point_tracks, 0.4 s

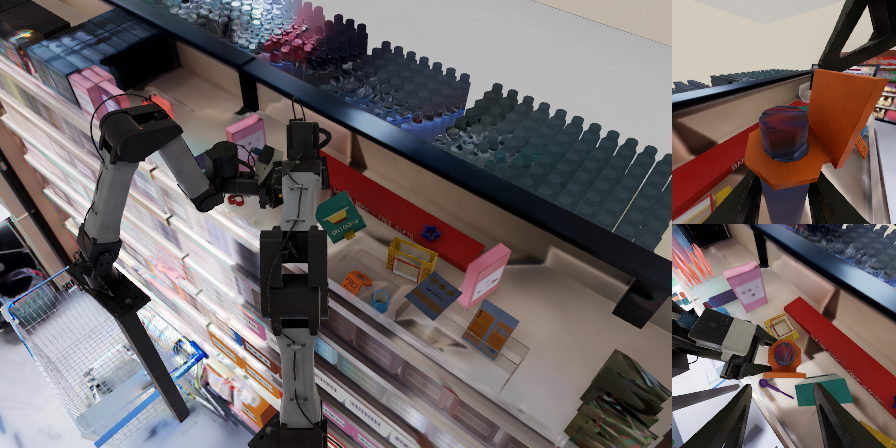R -78 -107 1160, -12 -11 99, 99 -12 10, 65. L -86 -87 1256, 100 7 2, -4 76 -65, 42. Camera 1023, 0 -66 -75
0: (303.0, 176.0, 1.042)
1: (280.6, 177.1, 1.156)
2: (319.3, 172.9, 1.164)
10: (248.8, 183.5, 1.254)
11: (298.6, 196.7, 1.236)
12: (300.8, 178.0, 1.277)

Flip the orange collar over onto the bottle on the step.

0: (303.1, 175.9, 1.055)
1: (281.5, 177.1, 1.169)
2: (319.5, 173.2, 1.177)
10: (248.8, 183.4, 1.254)
11: (299.3, 190.3, 1.250)
12: (300.0, 184.3, 1.263)
